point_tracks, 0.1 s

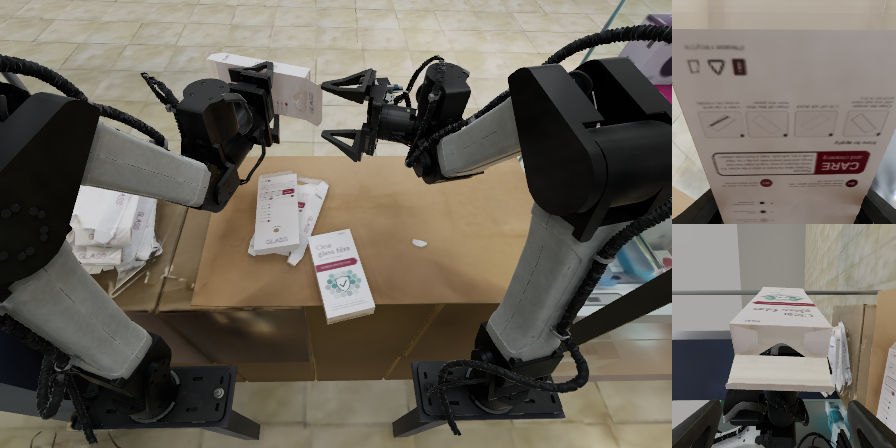R -12 -188 565, -97 -22 13, -3 60 80, 89. L -116 -236 593, 28 -77 58, 2 -59 -80, 81. Camera 555, 2 -58 -82
0: (399.7, 124.8, 0.550)
1: (329.3, 81.5, 0.522)
2: (328.5, 138.1, 0.609)
10: (239.9, 131.6, 0.524)
11: (266.1, 61.9, 0.552)
12: (273.8, 114.6, 0.634)

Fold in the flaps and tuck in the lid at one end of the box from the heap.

0: (403.9, 124.3, 0.553)
1: (334.4, 82.1, 0.528)
2: (332.9, 135.9, 0.611)
10: (235.1, 130.6, 0.525)
11: (259.6, 61.5, 0.555)
12: (268.0, 112.9, 0.634)
